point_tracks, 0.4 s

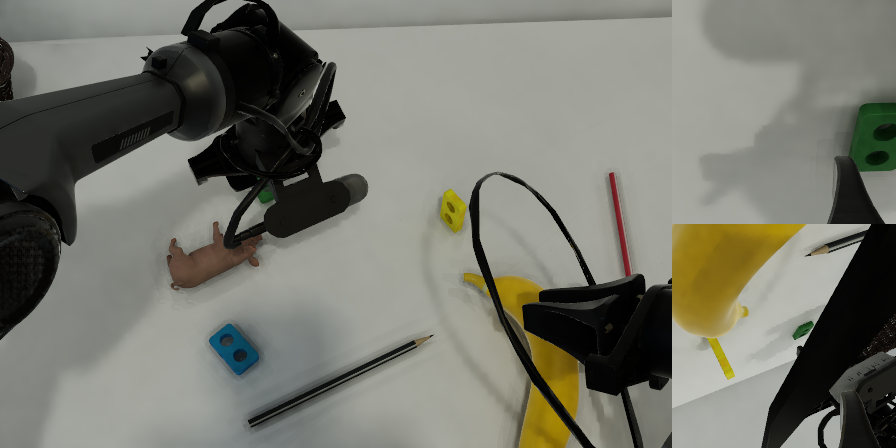R 158 66 507, -71 -8 70, -69 30 -66, 21. L -69 -55 685, -13 25 96, -89 40 -22, 39. Camera 587, -4 -54 -84
0: (730.9, 346.2, 0.423)
1: (563.6, 302.9, 0.521)
2: (536.3, 324.4, 0.494)
10: (270.7, 121.3, 0.569)
11: (239.2, 180.6, 0.678)
12: (293.4, 158.0, 0.691)

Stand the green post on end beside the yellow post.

0: (731.0, 346.0, 0.423)
1: (563.9, 302.6, 0.521)
2: (536.1, 324.5, 0.494)
10: (267.6, 121.9, 0.569)
11: (236.6, 180.0, 0.678)
12: (291.7, 157.8, 0.691)
